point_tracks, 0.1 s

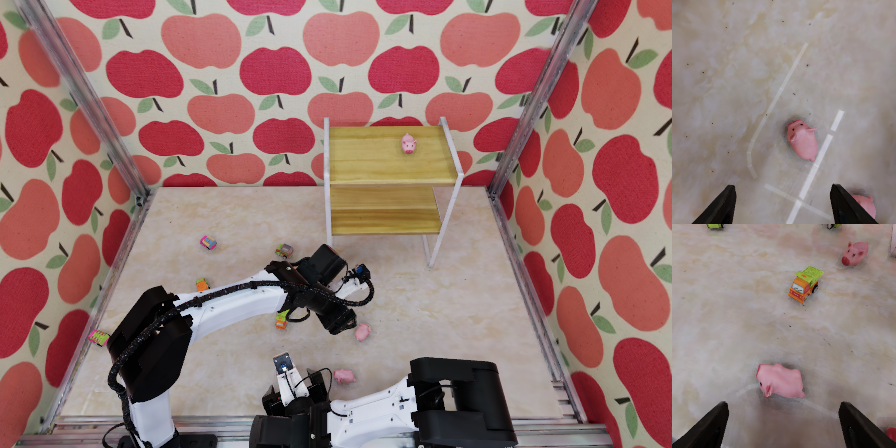R -97 343 795, -30 -17 94, 92 -33 23, 80. L 21 208 861, 50 45 75, 48 57 -66, 68. Camera 890, 0 -63 -78
0: (303.1, 419.4, 0.683)
1: (269.1, 392.1, 0.784)
2: (312.8, 372.5, 0.807)
10: (317.5, 297.9, 0.771)
11: (354.4, 327.2, 0.832)
12: (335.8, 299.7, 0.890)

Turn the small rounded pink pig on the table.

0: (297.6, 425.0, 0.700)
1: (262.7, 387.2, 0.794)
2: (307.3, 369.8, 0.816)
10: (335.1, 302.0, 0.747)
11: (365.5, 324.5, 0.831)
12: (338.0, 300.2, 0.873)
